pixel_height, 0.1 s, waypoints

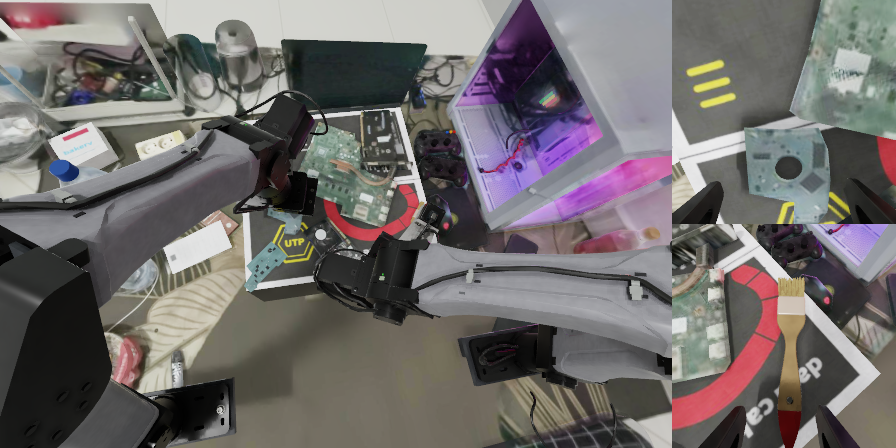R 161 526 145, 33 76 56, 86 0 -50, 51. L -65 528 240, 4 98 21, 99 -2 -10, 87. Camera 565, 7 94 34, 100 -7 0

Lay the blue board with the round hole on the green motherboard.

R403250039499501498499 L283200036500500500501
